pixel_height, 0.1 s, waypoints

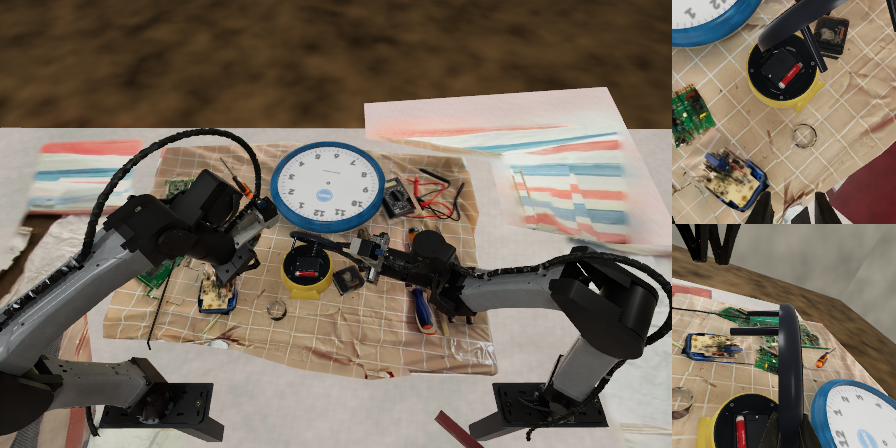R 13 685 406, -93 8 36, 30 -39 87, 11. L -157 647 359, 35 90 27, 64 -1 -77, 25. Camera 876, 0 83 56, 100 -1 0

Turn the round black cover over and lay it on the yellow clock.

R334253151553498465489 L248263217497499504501
